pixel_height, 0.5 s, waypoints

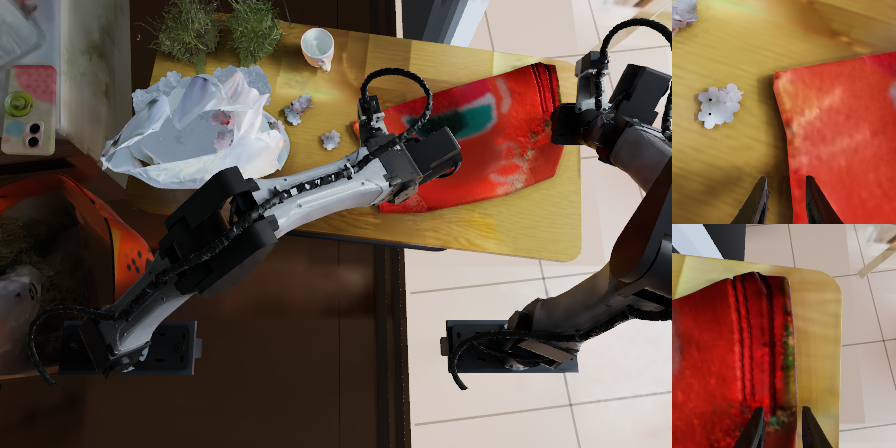R 427 836 401, -1 82 57, 100 1 0, 28. L 81 843 316, -11 86 50, 98 0 21, 28. Camera 871, 3 97 23, 100 -3 0

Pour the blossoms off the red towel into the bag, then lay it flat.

R563117035500500500501 L368164026497500502499
